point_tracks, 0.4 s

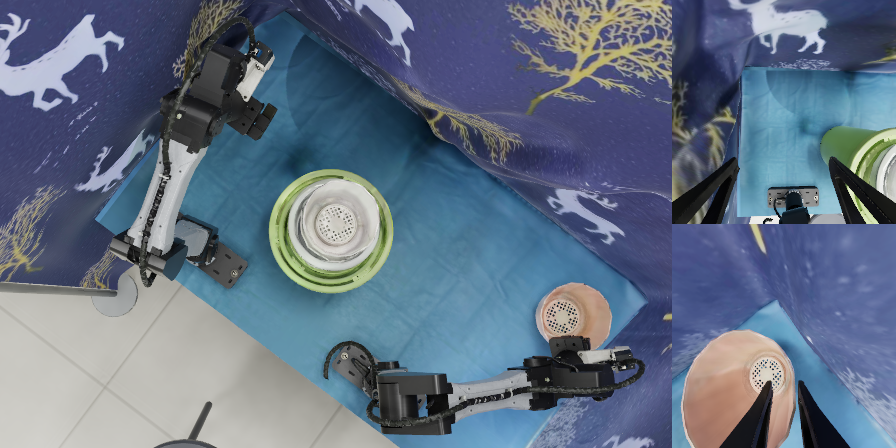R 484 241 1549, 59 -22 78, 24 97 9, 28. L -153 -223 1420, 28 -25 93, 80 59 -9, 93. Camera 1690, 0 -10 -99
0: (563.8, 370.7, 1.455)
1: (583.7, 336.7, 1.546)
2: (589.0, 360.3, 1.551)
10: (221.6, 105.7, 1.309)
11: (275.1, 116.8, 1.415)
12: (224.4, 80.2, 1.425)

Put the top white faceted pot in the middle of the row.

0: (564.2, 374.9, 1.408)
1: (585.9, 339.9, 1.499)
2: (591.5, 364.5, 1.502)
10: (221.6, 105.8, 1.309)
11: (275.1, 116.8, 1.415)
12: (224.3, 80.3, 1.425)
